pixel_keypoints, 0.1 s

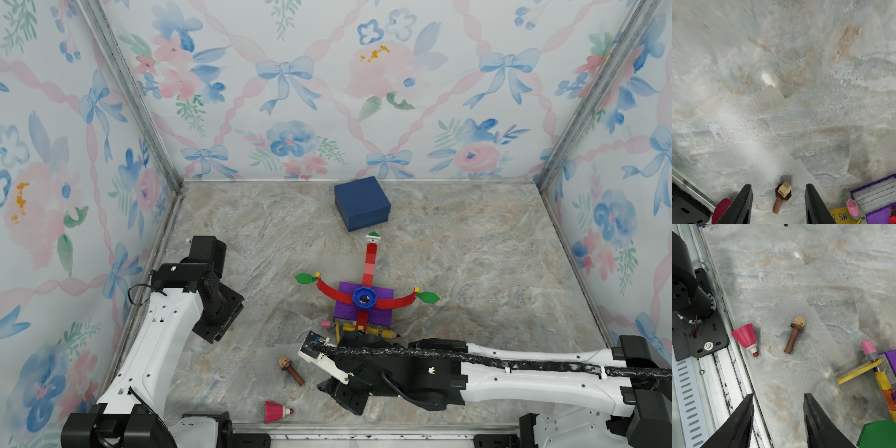R -16 277 702, -62 29 73, 38 -69 61, 36. L -227 205 804, 1 48 88, 52 -75 41, 38. Camera 881, 0 -62 -78

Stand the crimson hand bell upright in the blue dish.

R529750526476781503482738501 L374622500401628502381667498
